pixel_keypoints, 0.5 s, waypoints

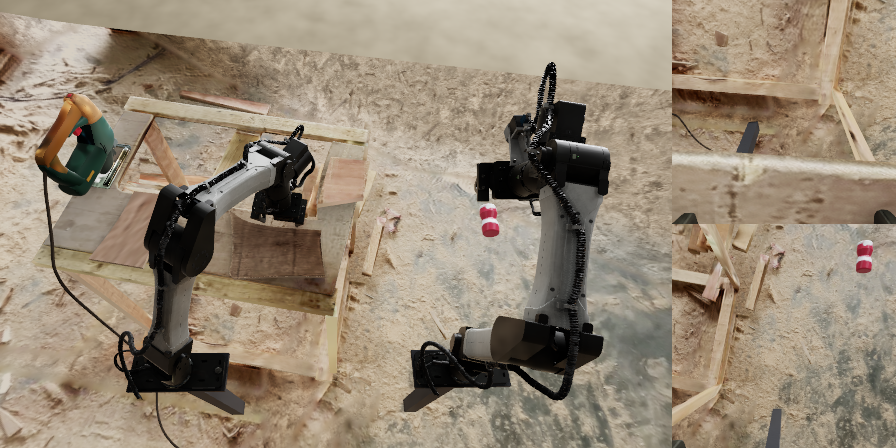R 320 -73 791, -1 2 100, 100 0 1, 94. L -138 -8 1032, -6 47 88, 99 12 0, 79. Camera 1640, 1 -50 -87

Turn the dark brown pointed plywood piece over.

R696431500 L437475481464517481421510484
